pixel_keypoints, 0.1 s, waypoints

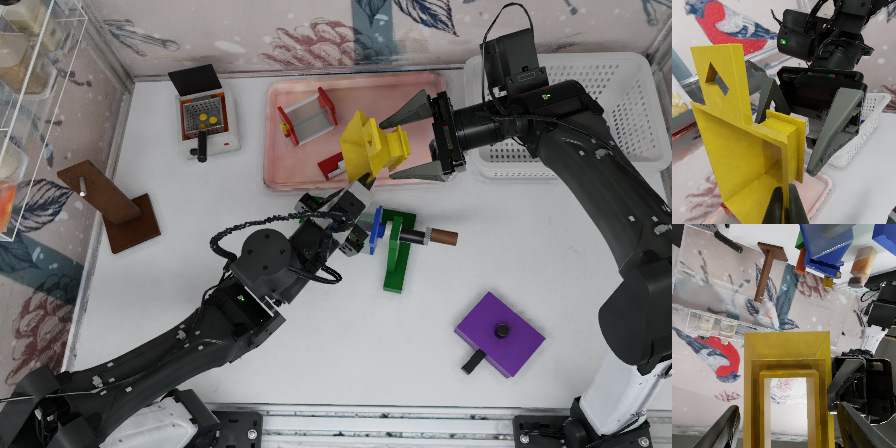R 81 -104 701, -93 22 30, 20 97 -10, 69. L 41 -56 684, 64 -73 23, 75 66 4, 2. Camera 905, -8 -40 -91

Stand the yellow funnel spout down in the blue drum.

R644353501551342501564436500 L472537501535446501525433502
